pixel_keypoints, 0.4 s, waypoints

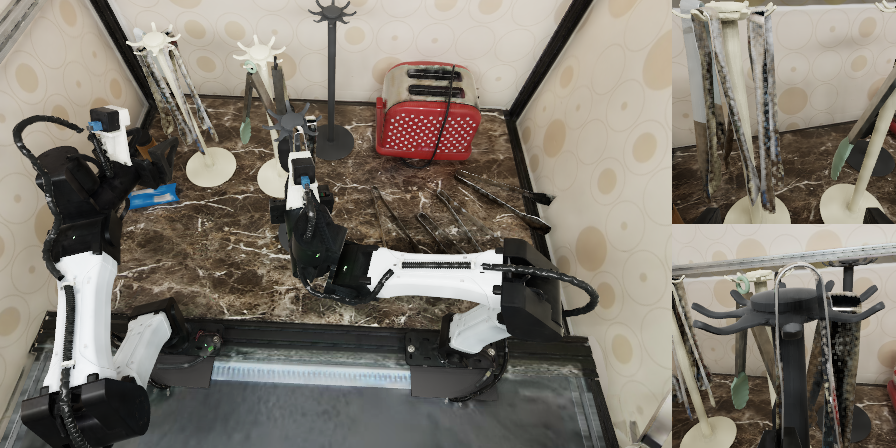R -72 -97 649, -19 -88 43, 98 -11 19, 3. L -342 -159 695, 28 -76 58, 96 26 -13, 72. Camera 862, 2 -48 -88

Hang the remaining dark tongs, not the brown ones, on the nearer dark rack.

R467512516451424517462422515 L279440500340381500299365499
